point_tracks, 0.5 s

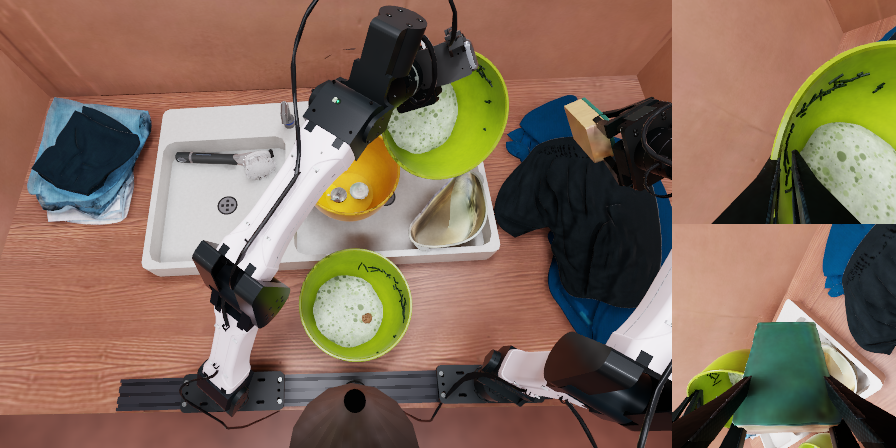R 397 -134 595, -16 -42 89, 51 74 44, 55. L 147 -260 627, 55 -54 64, 40 84 36, 7. Camera 887, -4 -38 -93
0: (677.4, 155.6, 0.488)
1: (597.5, 112.5, 0.579)
2: (608.4, 154.6, 0.611)
10: (394.9, 82.6, 0.551)
11: (432.7, 66.8, 0.632)
12: (427.2, 49.7, 0.622)

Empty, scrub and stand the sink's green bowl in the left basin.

0: (677.6, 155.7, 0.488)
1: (600.6, 124.5, 0.588)
2: (605.6, 143.8, 0.603)
10: (433.3, 121.1, 0.603)
11: (461.8, 96.5, 0.682)
12: (462.0, 84.9, 0.670)
